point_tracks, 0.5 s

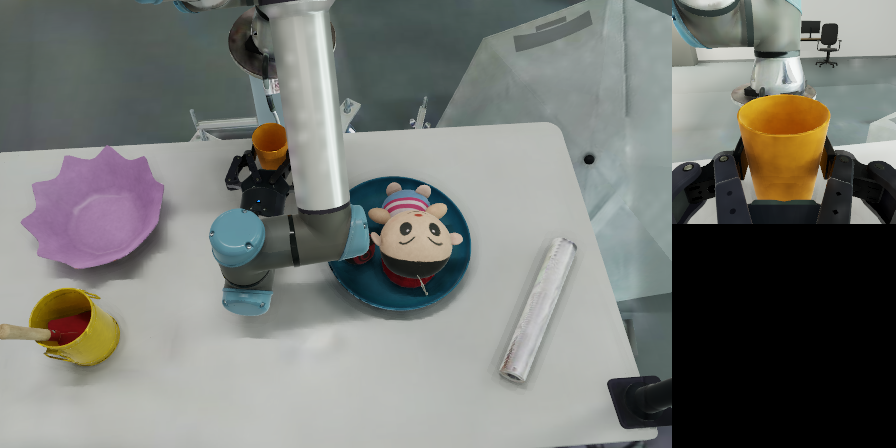R -115 -144 999, 8 -87 49, 100 7 -3, 60. Camera 887, 1 -46 -89
0: (263.4, 200.8, 0.940)
1: (250.8, 143.6, 1.000)
2: (294.6, 146.6, 0.998)

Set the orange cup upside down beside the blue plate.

0: (261.1, 190.6, 0.910)
1: (259.8, 133.4, 0.970)
2: (281.9, 134.3, 0.968)
